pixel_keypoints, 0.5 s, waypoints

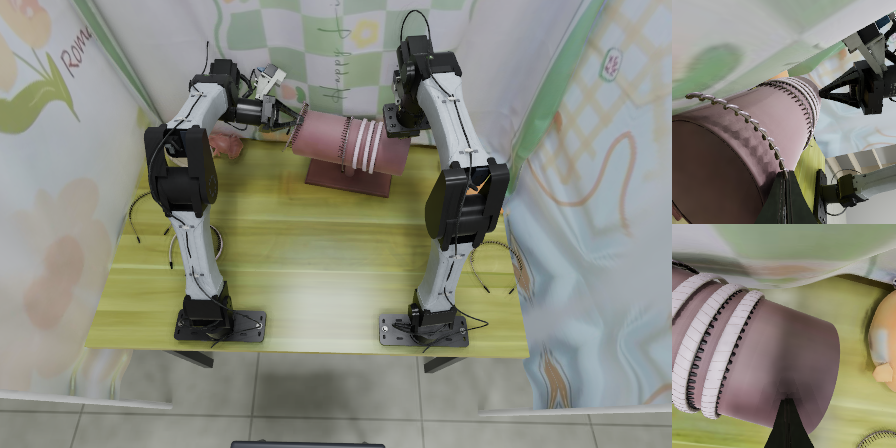R 150 -207 872, -4 21 98, 99 -12 7, 0. L -89 -246 889, 96 8 27, 26 6 -96, 3. Camera 885, 2 -46 -89

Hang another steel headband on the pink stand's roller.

R572339535555381527563380528 L413333487466344490464346483
